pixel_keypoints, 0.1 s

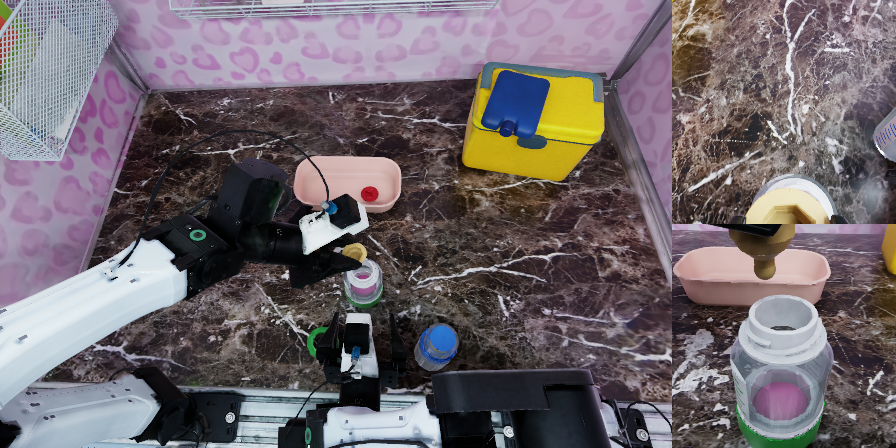R 44 154 616, 9 -75 66, 99 1 -13, 81. L 21 43 582, 84 15 52, 15 86 -49, 36. Camera 699, -8 -46 -88

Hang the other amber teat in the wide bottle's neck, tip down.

R523764500498644499558648500 L444536515519574515513529511
